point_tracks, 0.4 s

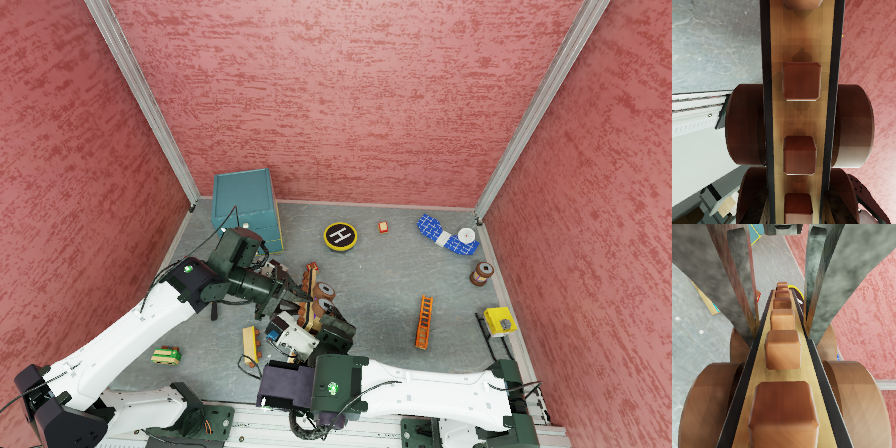R -24 208 622, -4 -32 95, 51 -82 -26, 75. L -70 172 648, 85 40 35, 50 -83 -26, 31. Camera 896, 1 -64 -77
0: (324.3, 370.3, 0.508)
1: (313.1, 341.6, 0.634)
2: (336.0, 307.6, 0.609)
10: (250.8, 286.0, 0.605)
11: (309.3, 295.2, 0.641)
12: (298.1, 313.2, 0.654)

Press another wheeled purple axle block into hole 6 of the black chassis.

0: (325.1, 370.8, 0.507)
1: (312.6, 344.4, 0.635)
2: (338.2, 305.4, 0.607)
10: (250.8, 285.9, 0.605)
11: (305.8, 300.7, 0.645)
12: (301.4, 307.8, 0.650)
